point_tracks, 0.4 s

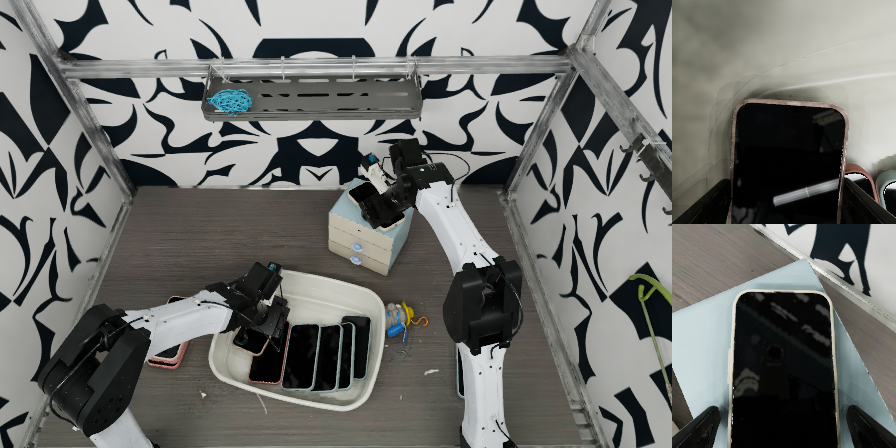R 107 -41 962, -27 16 95, 81 -49 31, 89. L -169 214 947, 4 26 96, 94 31 -13, 78. Camera 910, 0 -62 -78
0: (402.1, 195.3, 0.848)
1: (362.6, 218.0, 0.944)
2: (398.3, 196.3, 0.979)
10: (251.6, 312.5, 0.831)
11: (283.6, 322.3, 0.941)
12: (244.9, 308.2, 0.953)

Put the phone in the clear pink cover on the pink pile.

0: (426.2, 177.4, 0.762)
1: (377.9, 200.4, 0.859)
2: (416.8, 176.4, 0.893)
10: (243.1, 291.5, 0.754)
11: (271.6, 297.6, 0.868)
12: (246.4, 290.4, 0.874)
